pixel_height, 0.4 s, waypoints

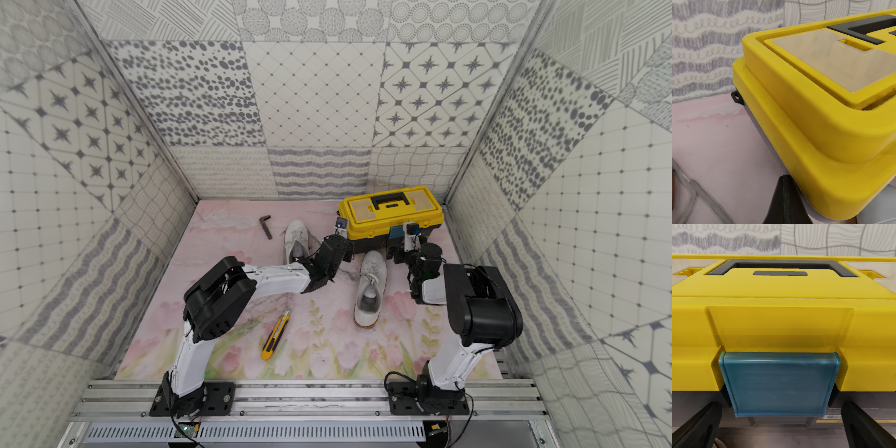R 228 686 495, -21 24 95, 98 0 22, 91. L 31 675 491, 29 35 89, 95 1 -31, 0. Camera 800, 0 78 63, 100 -1 0

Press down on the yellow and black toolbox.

R399238113498502501492 L344237124499501500500
